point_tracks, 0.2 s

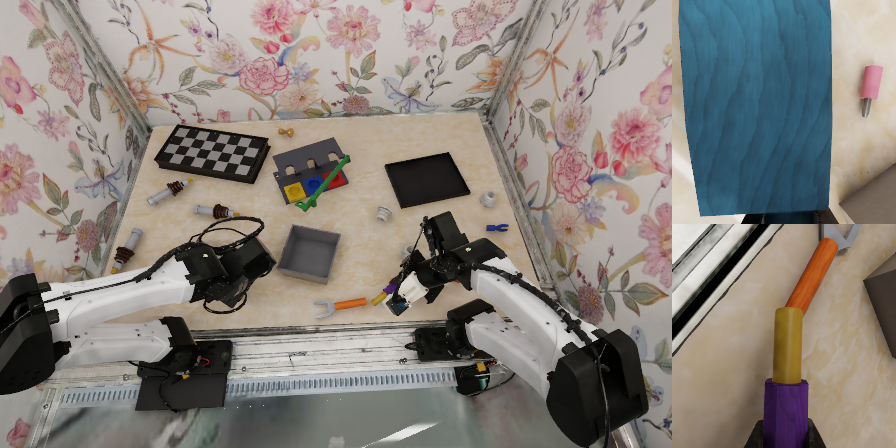R 141 140 817, -52 37 77, -59 -81 -1, 22. L -220 125 835, -9 8 99, 57 -81 12, 25. Camera 834, -3 -53 -85
0: (435.9, 271.5, 0.724)
1: (402.8, 292.6, 0.817)
2: (392.2, 277.9, 0.817)
10: (231.5, 281.8, 0.715)
11: (247.6, 269.7, 0.837)
12: (236.0, 285.6, 0.832)

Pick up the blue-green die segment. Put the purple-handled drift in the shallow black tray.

0: (435.7, 270.9, 0.724)
1: (399.3, 288.1, 0.816)
2: (394.2, 281.0, 0.816)
10: (231.4, 281.8, 0.715)
11: (244.4, 274.0, 0.836)
12: (239.2, 281.1, 0.833)
